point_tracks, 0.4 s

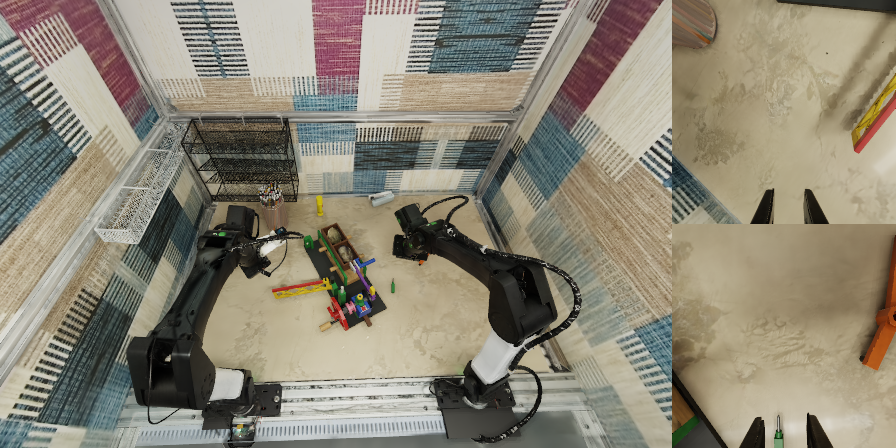R 221 93 925, -2 27 96, 99 16 -2, 26. L -223 106 814, 3 27 96, 60 77 -23, 18. Camera 889, 0 -63 -78
0: (414.3, 245.2, 0.810)
1: (396.7, 251.3, 0.926)
2: (410.7, 253.7, 0.925)
10: (244.1, 253.8, 0.699)
11: (262.0, 266.2, 0.810)
12: (254.9, 255.5, 0.819)

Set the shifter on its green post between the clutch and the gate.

0: (423.5, 250.4, 0.821)
1: (411.2, 250.0, 0.943)
2: (424.6, 256.9, 0.933)
10: (244.1, 253.5, 0.699)
11: (262.1, 265.6, 0.810)
12: (254.9, 255.0, 0.819)
